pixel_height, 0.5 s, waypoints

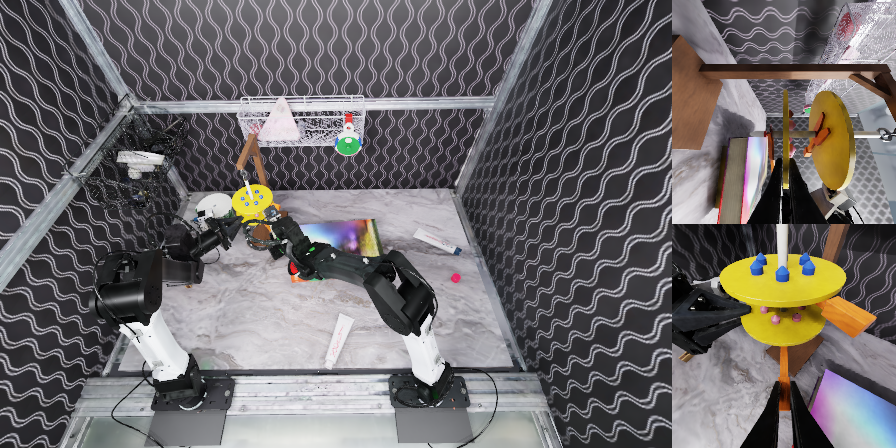R -195 702 529, -55 44 71, 79 1 61, 12. L -308 690 572, 70 0 72, -1 -100 0, 5. Camera 867, -1 78 63, 100 1 0

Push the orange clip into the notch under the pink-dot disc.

R272231164500500500488 L240220177500500500495
